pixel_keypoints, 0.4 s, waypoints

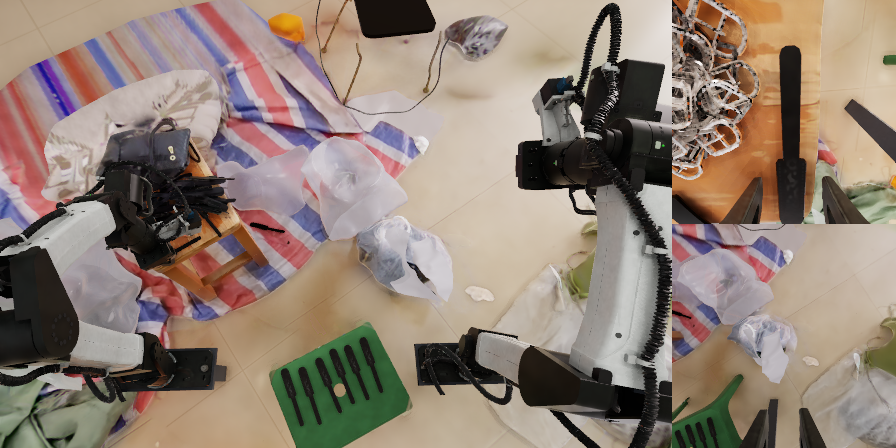R 302 -90 606, 0 -10 100, 100 -4 -1, 20. L -383 68 866, 5 37 93, 53 77 -34, 40. Camera 837, -1 -38 -92

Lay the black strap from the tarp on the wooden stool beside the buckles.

R737408500679416500702414500 L310507449341555455333515458
